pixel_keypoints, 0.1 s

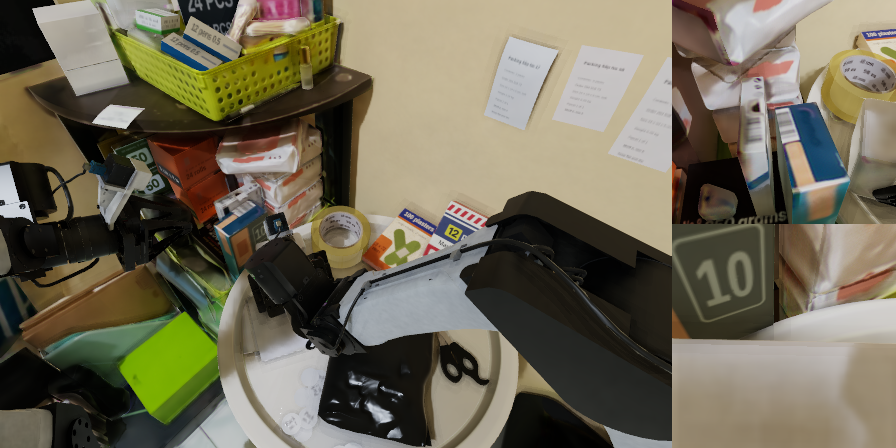R -87 79 617, -31 -18 93, 92 -29 25, 80. L -243 -5 547, 73 -20 66, 62 60 -51, 39. Camera 534, -1 -68 -73

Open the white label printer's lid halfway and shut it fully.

R467607502427581506476557499 L243506480345500497326468500
